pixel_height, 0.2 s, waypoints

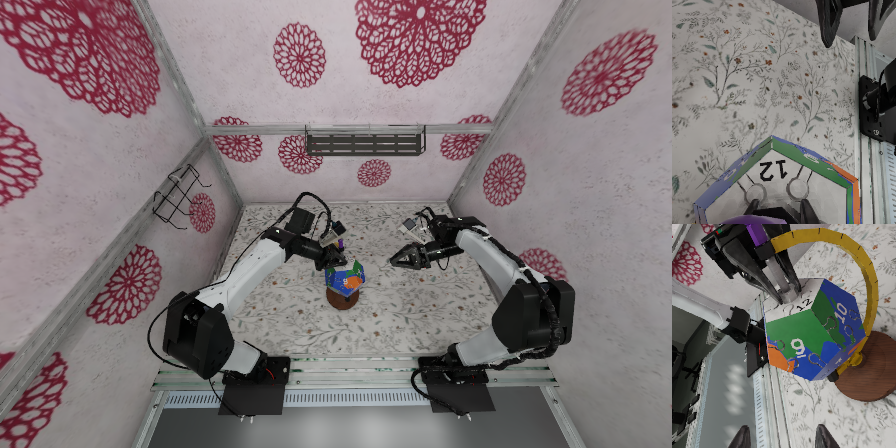R 178 555 311, -94 31 -13, 15 73 66, 36. L 21 576 329, 84 54 -1, 22 -36 -91, 22. Camera 799, 0 77 64, 100 0 0

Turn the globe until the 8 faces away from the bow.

R394262244500500500499 L344260224499502498478
